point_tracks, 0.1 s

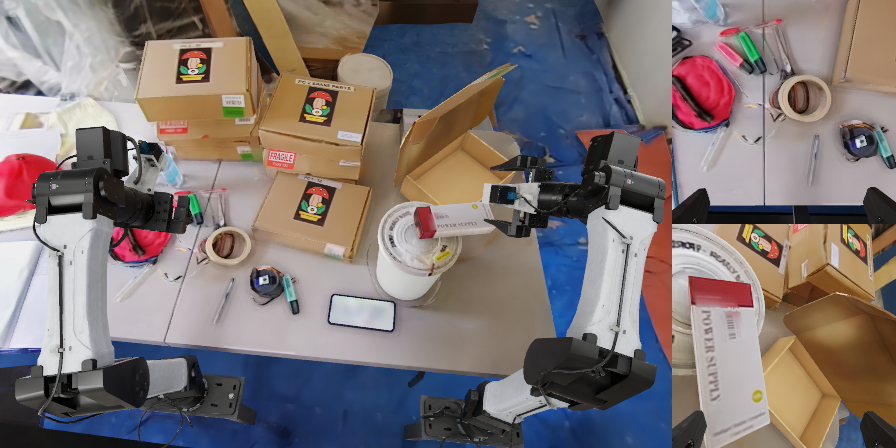R 298 -55 727, -57 -12 81, 9 -99 -9, 95. L -327 -16 730, 1 10 100, 99 10 -2, 95. Camera 916, 2 -51 -86
0: (561.1, 199.6, 0.629)
1: (490.7, 225.2, 0.732)
2: (498.4, 164.2, 0.722)
10: (127.8, 206.1, 0.610)
11: (192.7, 218.4, 0.728)
12: (132.9, 212.2, 0.731)

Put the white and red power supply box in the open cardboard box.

0: (552.6, 205.6, 0.644)
1: (484.1, 236.5, 0.736)
2: (488.8, 177.0, 0.742)
